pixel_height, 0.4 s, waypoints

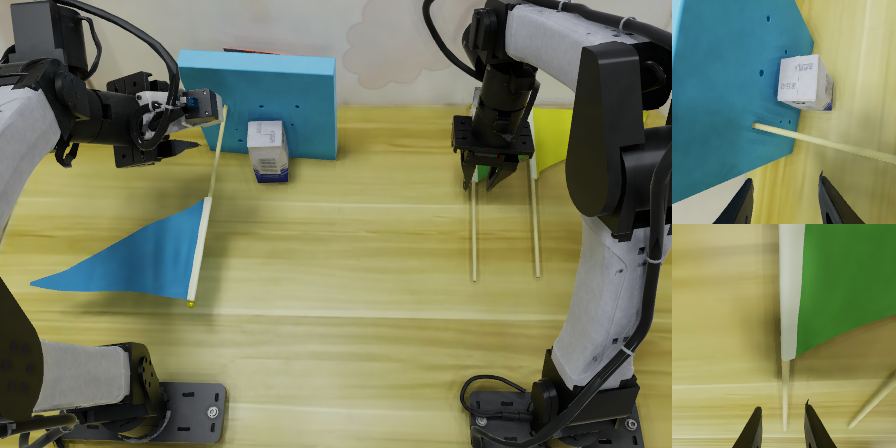R 191 680 396, -3 96 -27, 100 0 -10, 26. L -199 572 418, 49 75 44, 11 45 -89, 42. Camera 720, -1 90 44, 100 2 0

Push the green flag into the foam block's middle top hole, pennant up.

R476197012498500499501 L186127148500500500501
